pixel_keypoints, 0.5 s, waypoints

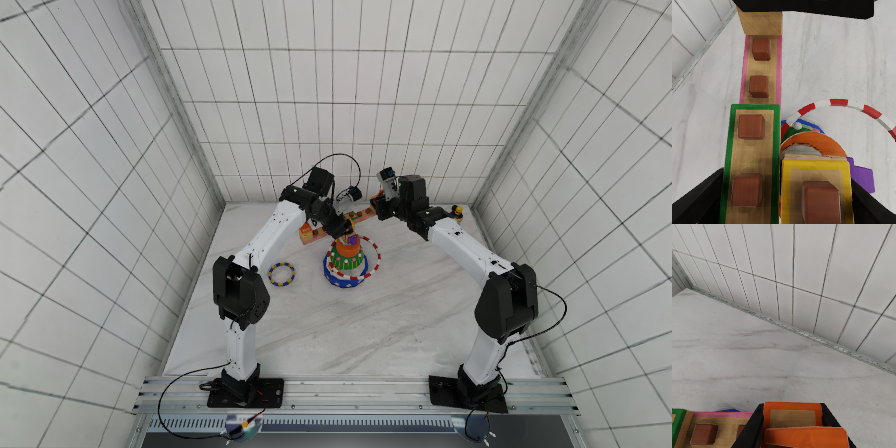R 133 -78 882, -43 -28 86, 88 -34 33, 31. L 26 -2 848, 55 25 80, 47 69 -54, 65. Camera 893, 0 -65 -76

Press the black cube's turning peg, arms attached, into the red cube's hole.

R564477501538466506543463495 L485481494516516488501482499
